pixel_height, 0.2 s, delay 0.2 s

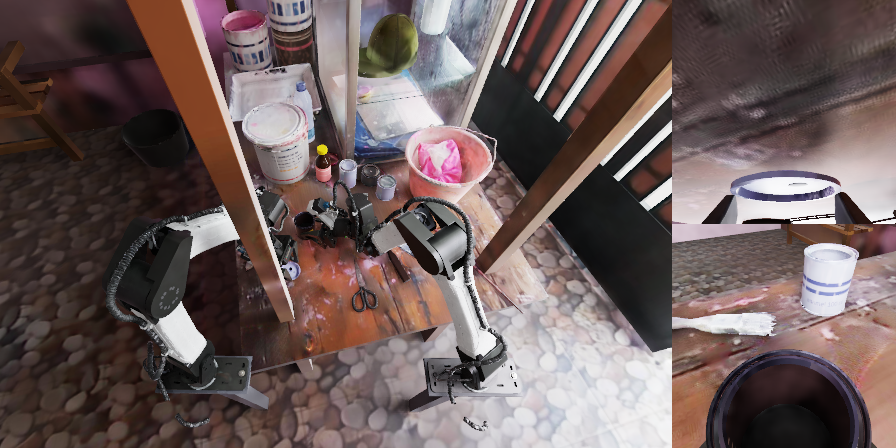R -89 794 524, -92 30 25, 26 -1 96, 59. L -128 793 386, 39 92 -9, 26 -2 97, 53. Camera 826, -1 83 56, 100 1 0

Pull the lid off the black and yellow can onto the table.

R309227030499499500486 L291272019500499504487
